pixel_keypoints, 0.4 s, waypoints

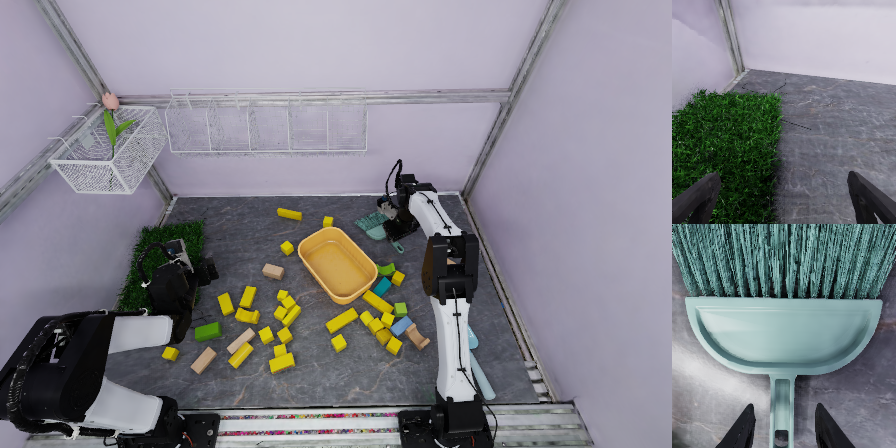R 194 44 955, -10 50 86, 87 -38 32, 42. L -409 100 815, -25 -52 82, 97 -20 17, 92. Camera 790, -1 -64 -77

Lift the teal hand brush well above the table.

R568497511555526517559522503
